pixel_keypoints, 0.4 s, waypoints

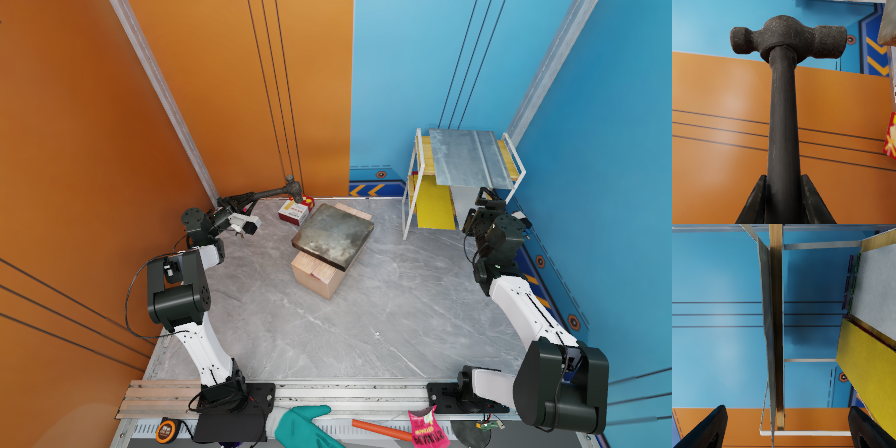R 398 -63 770, 15 -75 64, 2 65 76, 79. L -259 -83 860, 71 -62 33, 18 61 77, 21. Camera 879, -1 -63 -77

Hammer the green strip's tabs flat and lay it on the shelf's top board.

R656541546650481563642500518 L385496500419464491416458510
